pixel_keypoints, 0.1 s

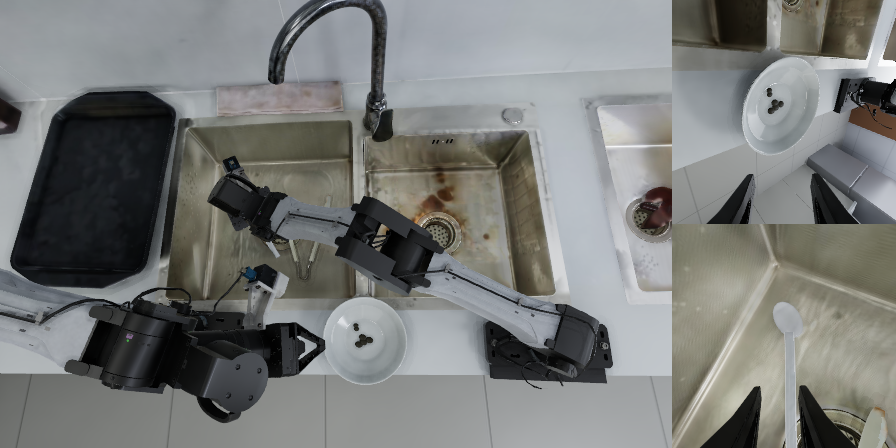R -216 -51 889, -40 -20 89, 86 -42 29, 30. L -41 182 559, 70 16 70, 71 -26 -65, 42. Camera 710, -6 -29 -96

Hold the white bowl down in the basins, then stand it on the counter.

R417467402392461410417446415 L402692500488681497458684502
